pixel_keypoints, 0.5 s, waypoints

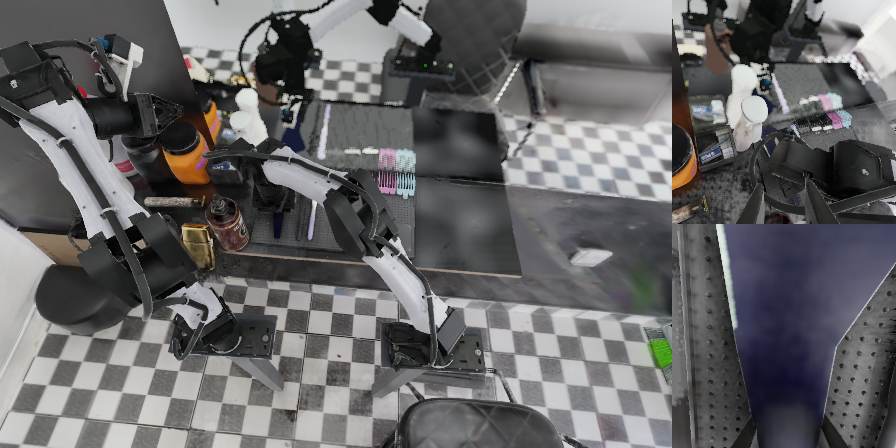R -147 -38 948, 0 34 94, 100 2 -1, 31. L -292 -201 649, 53 -33 78, 85 19 -50, 23. Camera 831, 2 -49 -87

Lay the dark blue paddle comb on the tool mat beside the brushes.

R434448495437479495445480496 L267342500345332498328331502
